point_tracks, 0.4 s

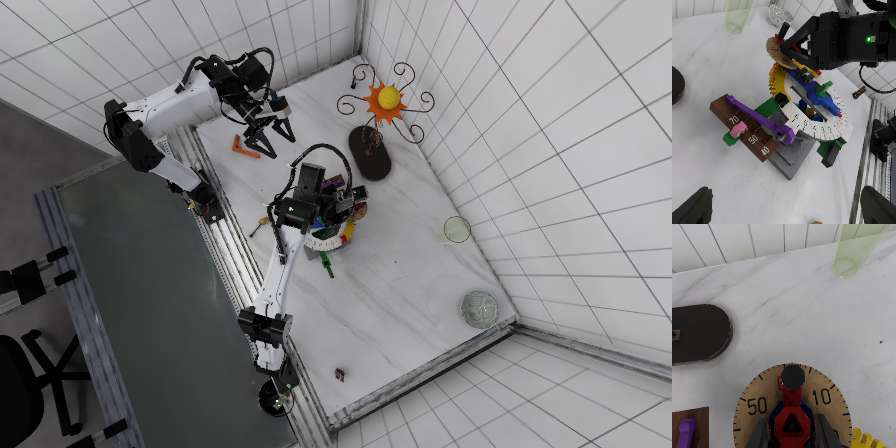R 44 -49 793, 69 -5 72, 23 96 -16, 29. L -150 -217 781, 64 70 30, -45 67 -60, 90. Camera 976, 0 -17 -98
0: (320.3, 206.6, 0.706)
1: (349.4, 198.3, 0.796)
2: (353.6, 214.8, 0.789)
10: (250.3, 110.5, 0.745)
11: (270.4, 156.4, 0.749)
12: (292.8, 136.6, 0.814)

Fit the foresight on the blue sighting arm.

0: (310.4, 210.2, 0.670)
1: (340.3, 196.7, 0.760)
2: (346.0, 213.5, 0.755)
10: (254.0, 104.7, 0.744)
11: (287.3, 140.2, 0.776)
12: (294.2, 129.0, 0.804)
